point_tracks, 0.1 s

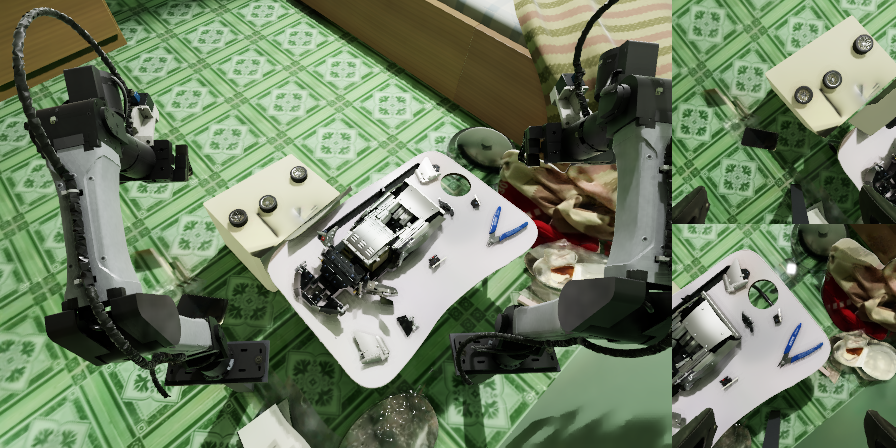R 382 -123 700, 2 7 100, 100 -3 -1, 93. L -315 -94 709, 0 8 100, 100 -5 1, 93. Camera 1121, -3 -51 -86
0: (592.4, 135.7, 0.580)
1: (517.7, 156.3, 0.701)
2: (581.5, 154.3, 0.699)
10: (127.1, 155.5, 0.589)
11: (193.4, 170.4, 0.709)
12: (130.8, 173.8, 0.708)

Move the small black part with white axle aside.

0: (584.1, 140.6, 0.588)
1: (523.3, 159.8, 0.708)
2: (564.4, 160.5, 0.706)
